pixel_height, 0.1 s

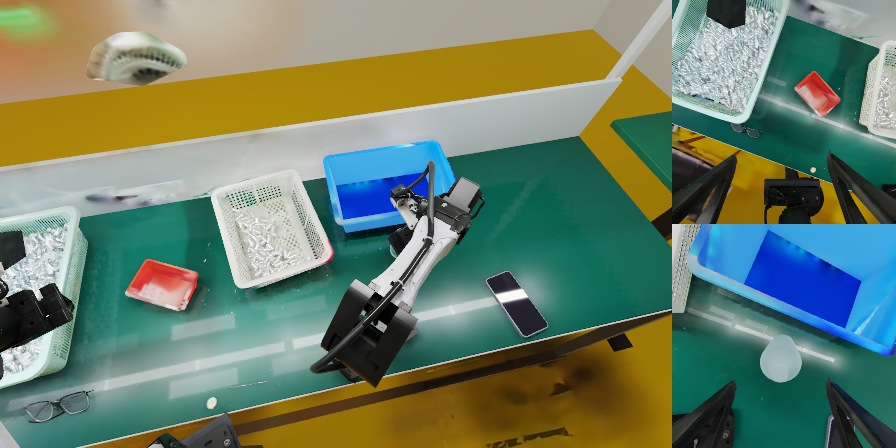R 178 700 413, -11 87 48, 85 -16 50, 92. L -474 541 160, -23 90 38, 85 -1 53, 92. Camera 851, 0 85 53, 100 0 0

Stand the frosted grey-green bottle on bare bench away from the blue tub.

R408238125501501504500
